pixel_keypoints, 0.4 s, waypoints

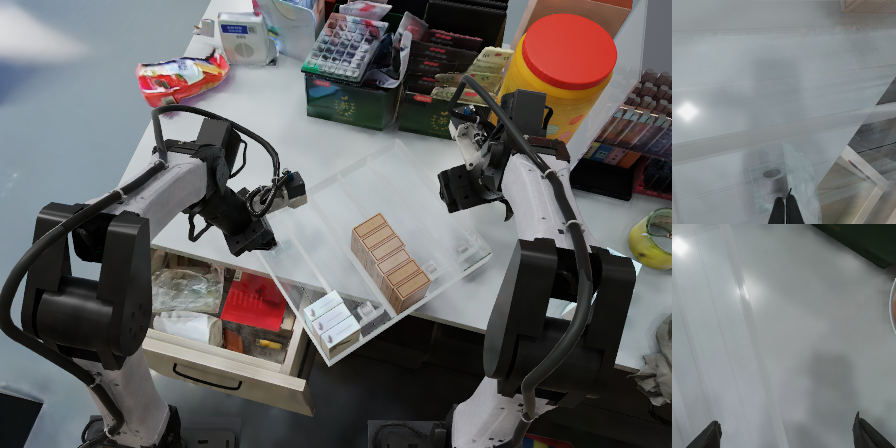R 210 -59 876, -11 5 99, 95 -30 12, 73. L -109 32 885, 46 45 77, 41 66 -63, 0. Camera 860, 0 -42 -91

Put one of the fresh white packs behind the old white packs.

R694461428634471445697458433 L385479531424539532420526531
